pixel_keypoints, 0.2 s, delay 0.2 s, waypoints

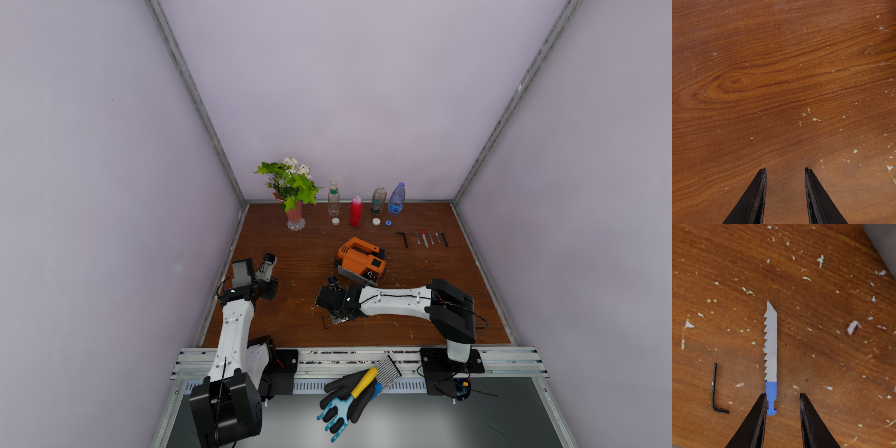R 16 317 835, -13 38 92, 92 -31 25, 26. L -238 217 829, 14 8 99, 97 20 -15, 29. Camera 895, 1 -63 -78

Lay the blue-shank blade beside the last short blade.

R507626494497629496508622496 L420597500443590499429584501
